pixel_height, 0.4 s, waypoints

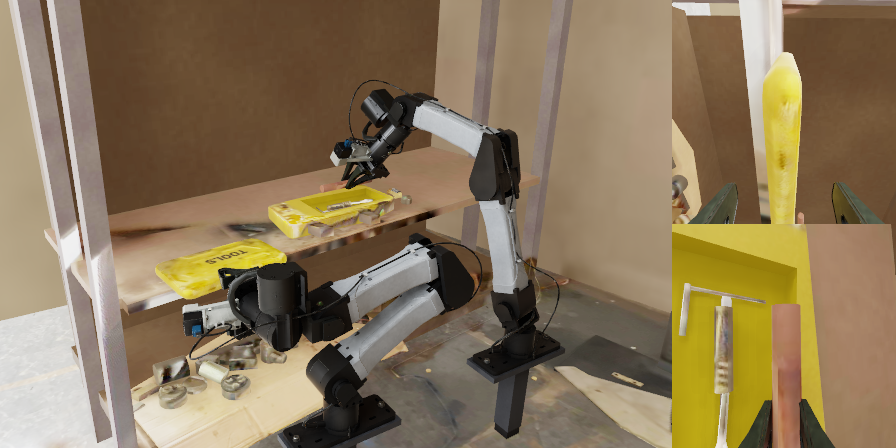R 29 432 1347, -64 76 11, -46 -50 74, 18. L -192 488 917, -62 0 78, -1 -100 -1, 61. Camera 932, 0 37 93, 100 0 0

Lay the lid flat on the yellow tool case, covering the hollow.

R348194472500500501487 L226288444500500499501
